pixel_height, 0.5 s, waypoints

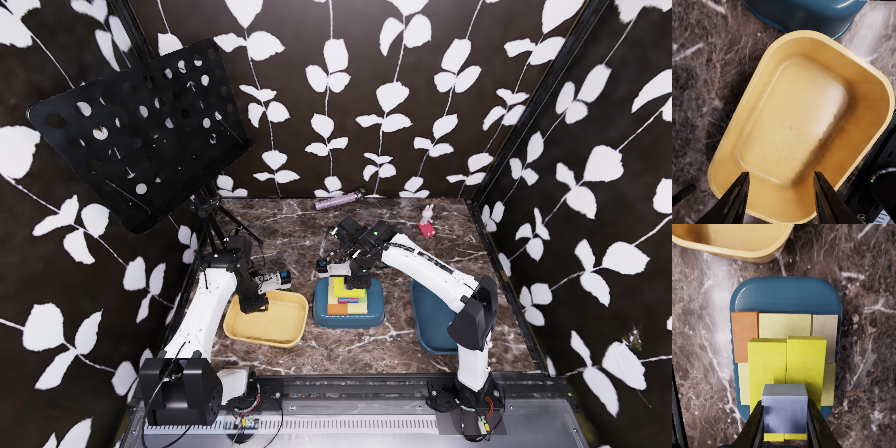R 52 732 364, -23 97 0, 0 0 100, 29. L -203 764 319, 19 98 8, 34 1 -94, 50. Camera 899, 1 78 62, 100 -2 0

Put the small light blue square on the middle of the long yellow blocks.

R350283161500500500490 L262301135500500500499
